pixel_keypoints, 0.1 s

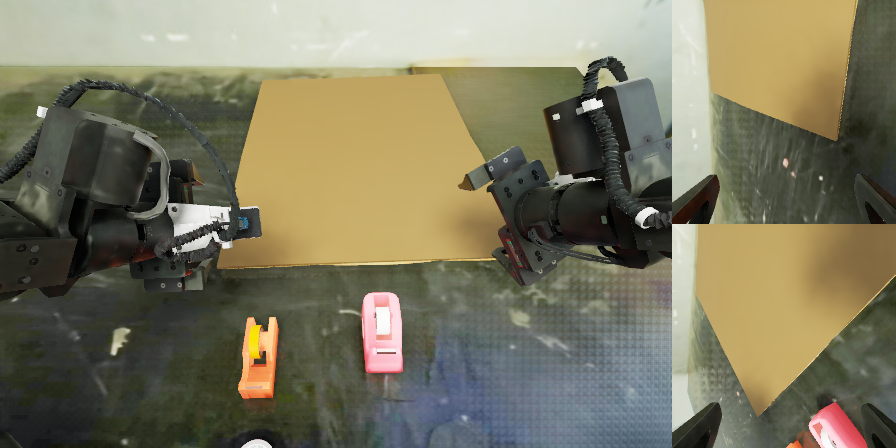R 186 -8 490, -25 1 97, 47 87 11, 94. L -170 -1 488, 21 -8 97, 8 99 6, 94. Camera 515, -1 -68 -73

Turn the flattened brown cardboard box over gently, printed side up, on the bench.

R700503534626412509637540535 L315517536383552536395424494
